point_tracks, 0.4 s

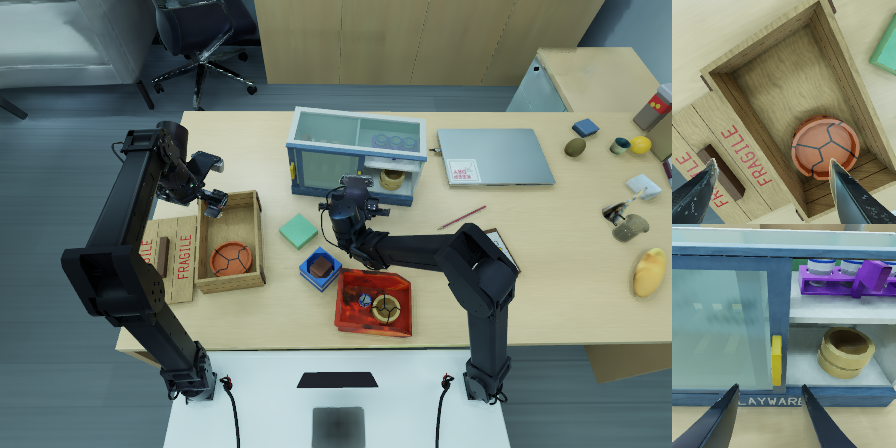R 51 -86 928, 11 -68 72, 99 11 -5, 45. L -310 -36 840, 4 38 92, 94 30 -16, 79. Camera 866, 2 -52 -85
0: (352.3, 222.3, 0.841)
1: (343.4, 189.3, 0.930)
2: (368.8, 191.9, 0.926)
10: (179.9, 183.2, 0.730)
11: (221.5, 214.6, 0.832)
12: (183.7, 202.1, 0.848)

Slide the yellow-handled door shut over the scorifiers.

0: (360.7, 211.3, 0.858)
1: (355.8, 180.7, 0.947)
2: (371.7, 182.4, 0.944)
10: (180.0, 183.3, 0.730)
11: (221.6, 214.7, 0.832)
12: (183.7, 202.2, 0.848)
